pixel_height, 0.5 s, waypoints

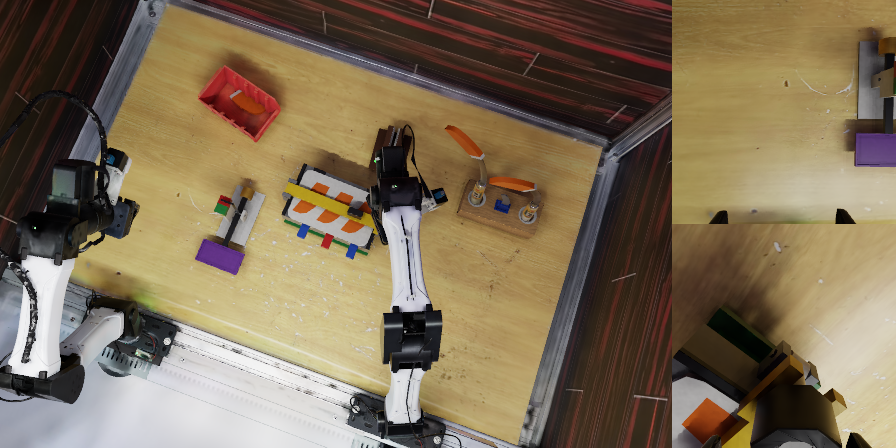R 106 1339 292, 0 100 2, 33 2 -94, 58. L -401 1206 295, 14 91 39, 94 0 -34, 49. Camera 1469, 0 98 21, 100 0 0

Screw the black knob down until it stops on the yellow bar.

R389247185516431489501 L122205263500500500501
